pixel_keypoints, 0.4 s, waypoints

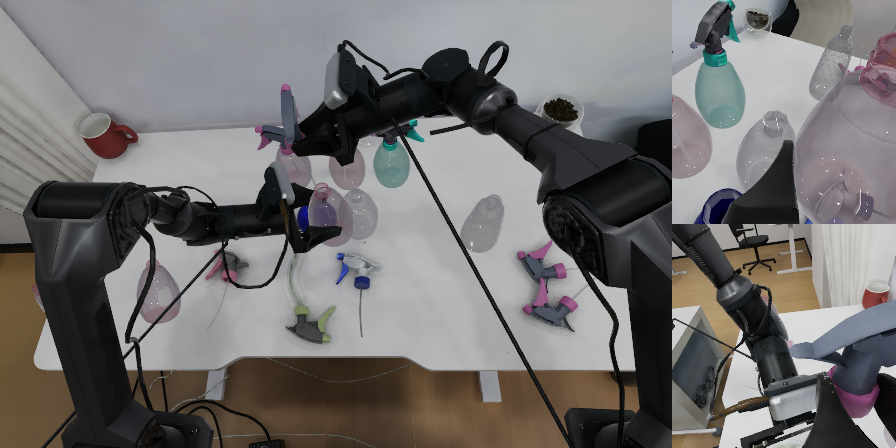R -50 -125 635, -88 26 39, 2 -81 59, 29. L -15 -18 777, 93 -8 36, 30 74 -61, 75. Camera 850, -10 -46 -88

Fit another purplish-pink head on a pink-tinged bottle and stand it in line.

R544336512470385526471371499 L427493500497502516488469485
